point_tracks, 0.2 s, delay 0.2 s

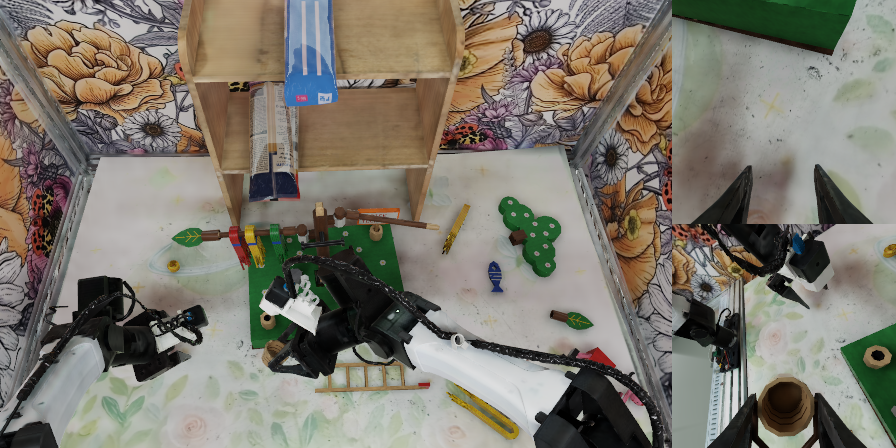R -85 199 780, -82 41 41, 16 -51 84, 47. L -279 214 900, 37 20 91, 40 84 -35, 49. Camera 926, 1 -53 -85
0: (344.6, 327.5, 0.731)
1: (275.0, 369.2, 0.752)
2: (286.2, 337.8, 0.808)
10: (129.5, 345.2, 0.791)
11: (185.1, 362.3, 0.887)
12: (173.7, 326.6, 0.912)

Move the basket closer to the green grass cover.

0: (327.7, 338.2, 0.737)
1: (272.9, 383.1, 0.780)
2: (280.7, 349.3, 0.825)
10: (121.5, 298.6, 0.812)
11: (170.4, 330.7, 0.902)
12: (161.5, 297.8, 0.934)
